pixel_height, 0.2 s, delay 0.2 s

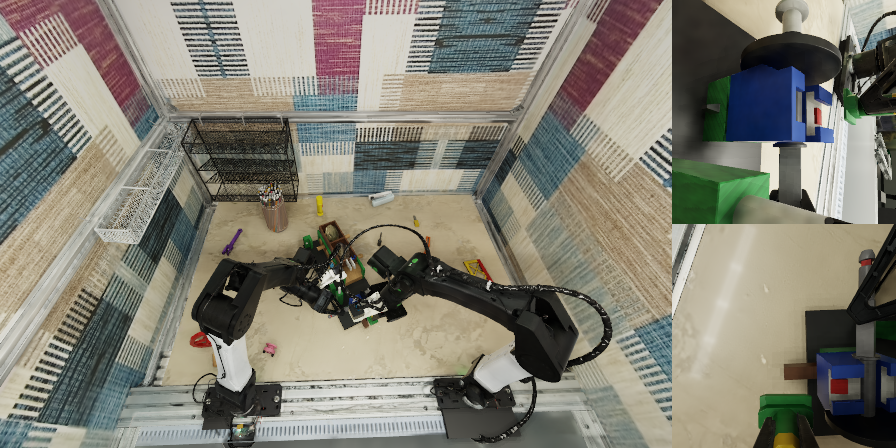R 104 781 298, -35 93 -12, -41 -4 91, 14. L 8 822 326, 82 47 -32, 26 -81 -53, 12. Camera 889, 0 78 63, 100 0 0

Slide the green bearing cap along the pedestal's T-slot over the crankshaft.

R369317099496496499486 L340311067500500500488
